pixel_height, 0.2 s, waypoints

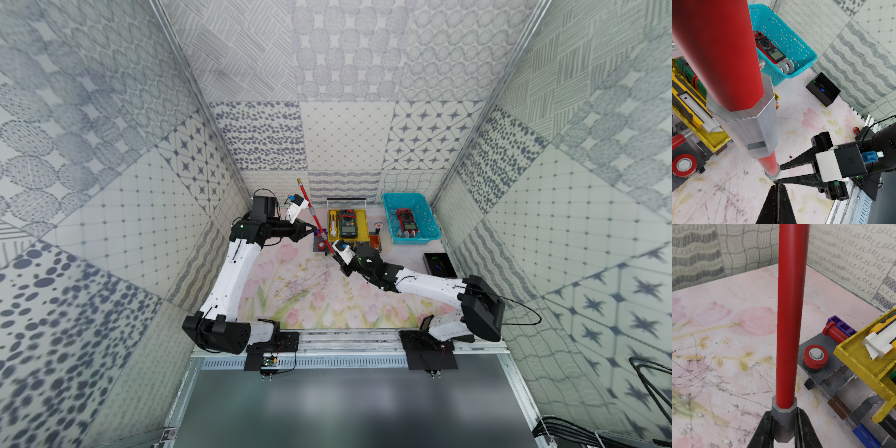R 2 691 392, -72 41 56, 59 -8 81, 14. L -84 538 418, 81 47 36, 56 -43 -71, 0. Camera 887, 0 77 63, 100 0 0

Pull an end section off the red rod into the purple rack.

R336257194501497499486 L313228349501499500500
